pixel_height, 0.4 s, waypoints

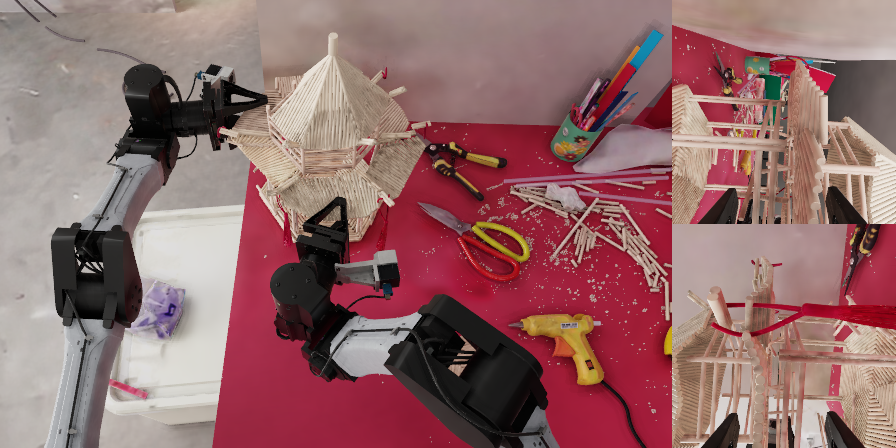R 16 743 439, 33 2 94, 6 100 -4, 56. L -114 741 636, 99 1 12, 0 -100 7, 56. Camera 887, 1 87 50, 100 -1 0

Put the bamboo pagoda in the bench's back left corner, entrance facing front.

R341233153503501504501 L241109155503495500500
